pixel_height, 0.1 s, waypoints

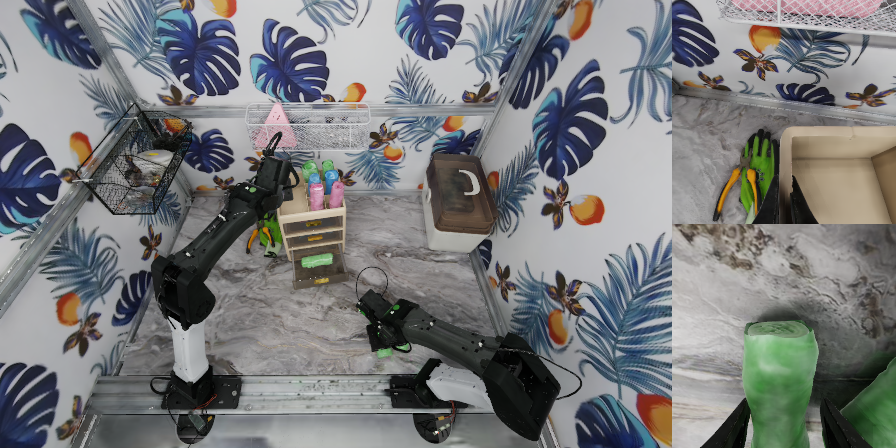R 134 865 251, -1 99 11, 98 -1 19, 53. L -190 612 637, -16 57 81, 98 1 18, 8. Camera 886, 0 78 62, 100 0 0

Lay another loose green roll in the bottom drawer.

R381339013502500501501 L276187274499500501492
